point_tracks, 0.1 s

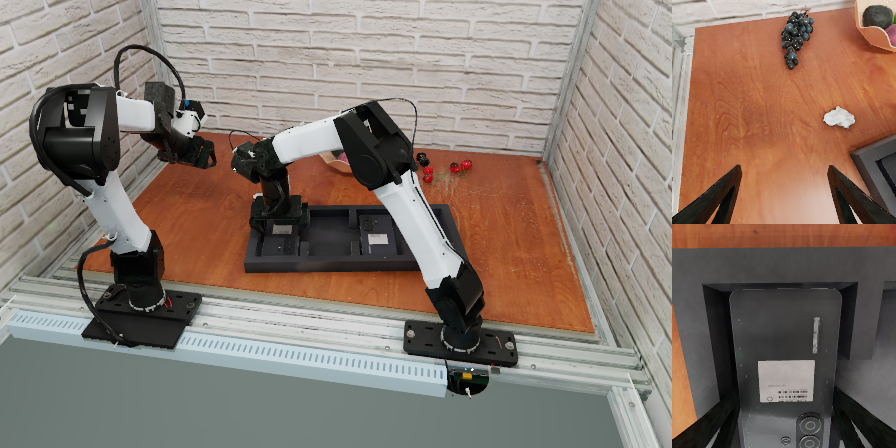R -127 16 1110, 0 64 77, 100 -1 1, 78. L -333 -157 1157, 24 20 95, 94 20 -28, 77. Camera 701, 0 -81 -59
0: (276.6, 196.1, 1.017)
1: (260.7, 231.4, 1.110)
2: (302.8, 230.8, 1.110)
10: (171.2, 141.5, 1.043)
11: (216.4, 162.8, 1.143)
12: (182.2, 156.5, 1.170)

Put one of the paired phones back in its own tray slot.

0: (276.9, 194.5, 1.016)
1: (270.5, 229.9, 1.109)
2: (294.8, 229.4, 1.108)
10: (171.3, 141.6, 1.042)
11: (216.5, 162.9, 1.143)
12: (182.1, 156.5, 1.170)
